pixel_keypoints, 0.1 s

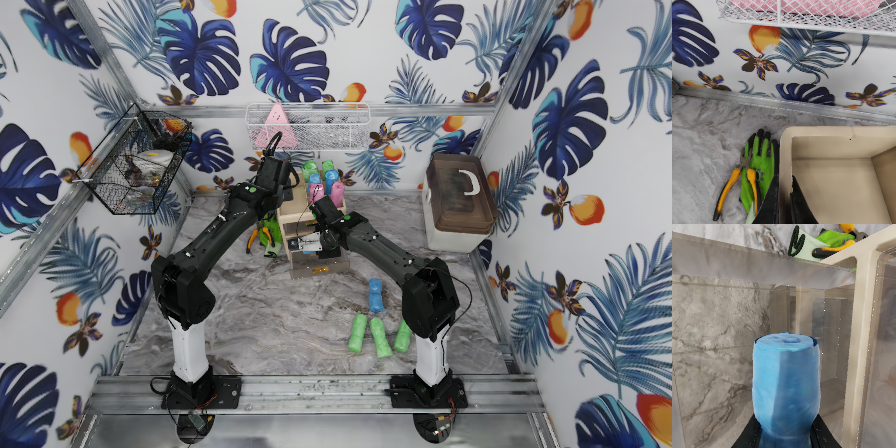R -51 70 885, -33 26 91, -15 -96 22, 27. L -188 -115 876, -15 -27 95, 98 -14 12, 8. Camera 886, 0 -62 -78

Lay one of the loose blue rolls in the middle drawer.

R496523524485538526484529519 L438455500444444499438446500
